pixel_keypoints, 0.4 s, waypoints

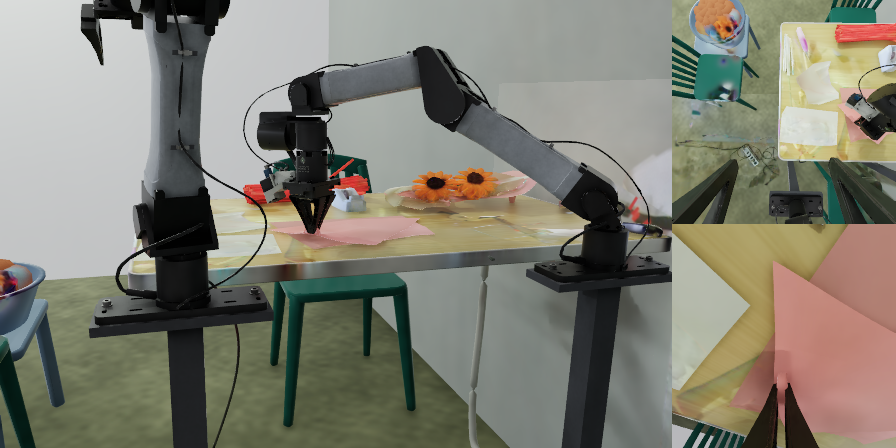R -43 6 1088, 1 98 19, 53 -17 83, 8. L -310 -256 902, -16 74 66, 95 -6 30, 92. Camera 262, 1 -98 -22

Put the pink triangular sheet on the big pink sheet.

R474392494467493485483487502 L295141500
